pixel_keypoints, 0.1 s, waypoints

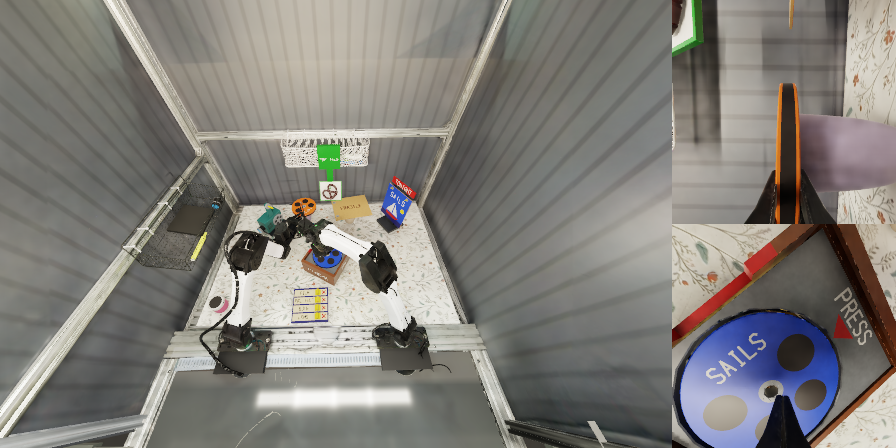R -40 123 911, 14 35 93, 89 -46 4, 0. L -186 -48 1058, 35 -74 58, 2 62 78, 14. Camera 901, -2 -63 -78

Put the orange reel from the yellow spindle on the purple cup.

R486529500489541500493538500 L455512501466493512464481489
